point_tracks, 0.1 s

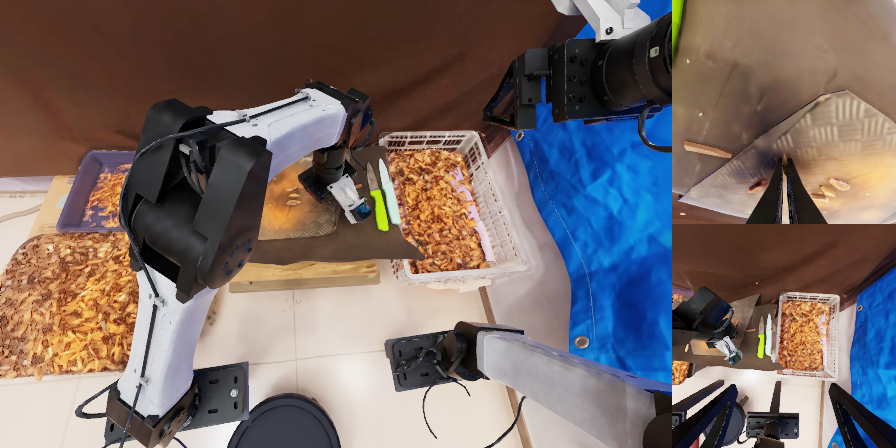R 228 -135 316, -15 -10 98, 98 -12 14, 95. L -23 -62 602, -8 40 91, -77 56 -31, 6. Camera 549, 7 -40 -91
0: (668.2, 57.7, 0.198)
1: (484.7, 112.6, 0.308)
2: (570.1, 107.1, 0.324)
10: (328.7, 164.1, 0.492)
11: (321.3, 199.4, 0.598)
12: (330.3, 193.3, 0.606)

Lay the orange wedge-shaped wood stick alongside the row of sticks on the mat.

0: (668.3, 57.7, 0.198)
1: (484.7, 112.5, 0.308)
2: (570.1, 107.0, 0.324)
10: (327.2, 149.6, 0.446)
11: (323.7, 185.7, 0.557)
12: (331.5, 179.9, 0.562)
